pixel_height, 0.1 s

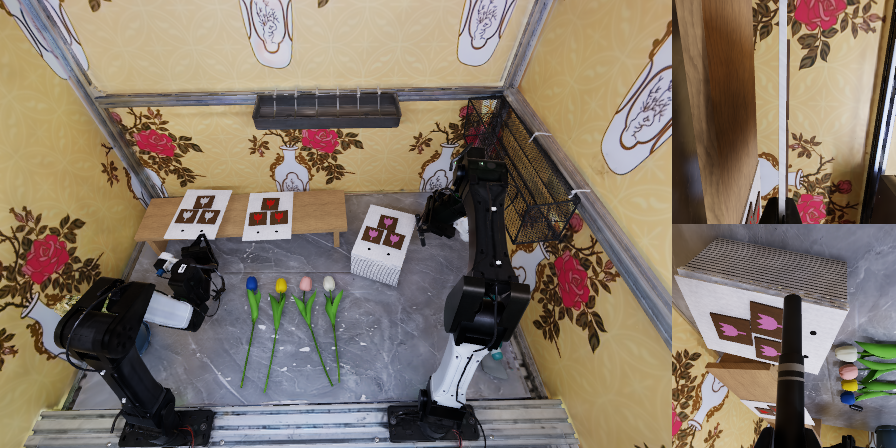R 202 624 515, -36 89 28, -28 19 -94, 15. L -392 724 564, -20 1 98, 0 -100 2, 3. Camera 878, -1 76 64, 100 2 0

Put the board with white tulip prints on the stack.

R423226254500500500485 L222240155501497501497
